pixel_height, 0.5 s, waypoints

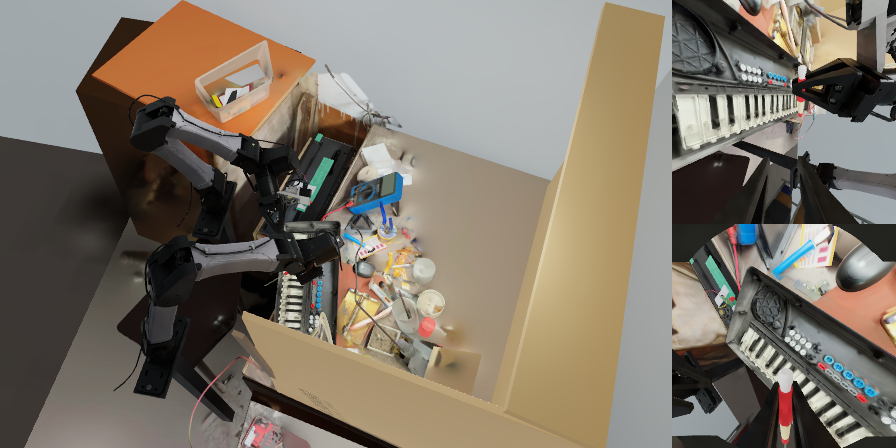R -78 1168 588, 8 88 47, 51 37 -78, 14. L -159 1149 680, 24 49 -84, -5 -86 -51, 31. Camera 1355, 0 86 52, 100 0 0

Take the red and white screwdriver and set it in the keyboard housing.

R311295165440453475494 L277226214498501499501
